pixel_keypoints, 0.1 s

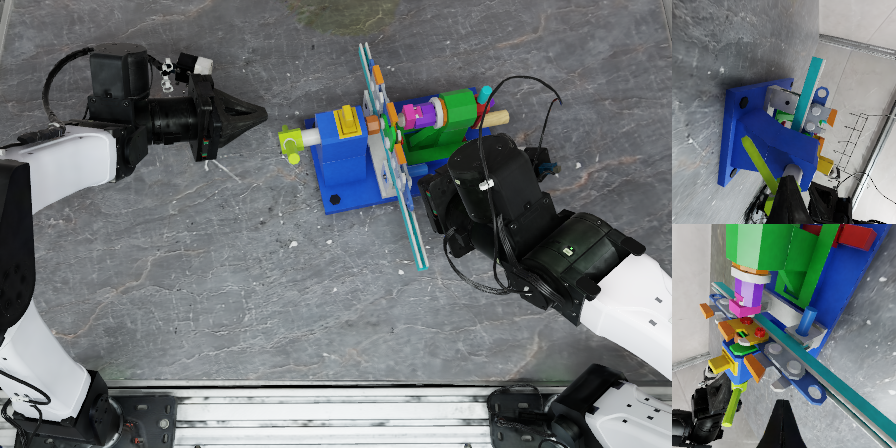R 115 -47 711, -32 -35 88, 38 80 46, 0. L -108 -149 795, 90 -15 42, 26 -58 -77, 0. Camera 815, 1 -32 -95

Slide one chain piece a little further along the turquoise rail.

R636515513586439505591459507 L333347500
